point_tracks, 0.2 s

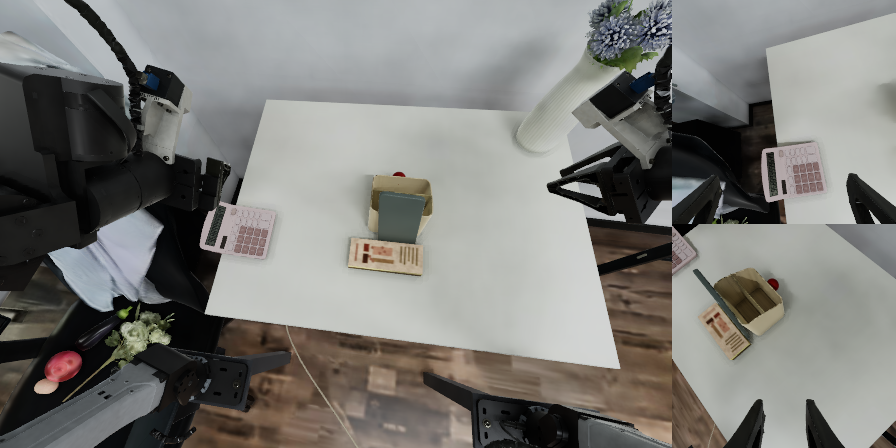R 310 -59 383, -39 -6 92, 75 -60 28, 31. L -206 -90 409, 8 -38 92, 96 28 3, 92. Camera 614, -6 -39 -92
0: (705.4, 170.9, 0.273)
1: (554.5, 191.2, 0.376)
2: (574.5, 170.3, 0.391)
10: (131.2, 182.3, 0.299)
11: (231.0, 172.9, 0.411)
12: (155.4, 150.4, 0.407)

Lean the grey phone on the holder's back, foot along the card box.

0: (737.9, 174.6, 0.255)
1: (574.3, 193.6, 0.365)
2: (599.7, 173.1, 0.375)
10: (131.4, 182.2, 0.299)
11: (231.4, 172.9, 0.411)
12: (155.1, 150.2, 0.408)
